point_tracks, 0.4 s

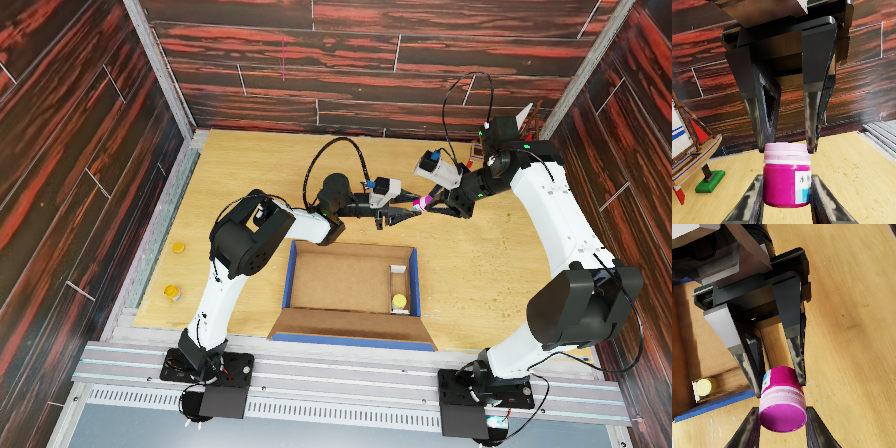R 210 -48 795, -57 24 79, 35 -80 49, 31. L 181 -42 820, 98 2 -18, -8 93 -36, 31. Camera 883, 1 -55 -84
0: (480.4, 184.2, 0.700)
1: (429.4, 211.1, 0.782)
2: (434.7, 193.1, 0.807)
10: (363.2, 205.0, 0.842)
11: (416.2, 215.9, 0.811)
12: (416.3, 195.2, 0.829)

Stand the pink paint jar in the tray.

0: (480.5, 184.1, 0.700)
1: (429.9, 208.8, 0.784)
2: (434.3, 195.6, 0.804)
10: (363.4, 204.4, 0.842)
11: (416.5, 212.4, 0.812)
12: (416.5, 196.6, 0.826)
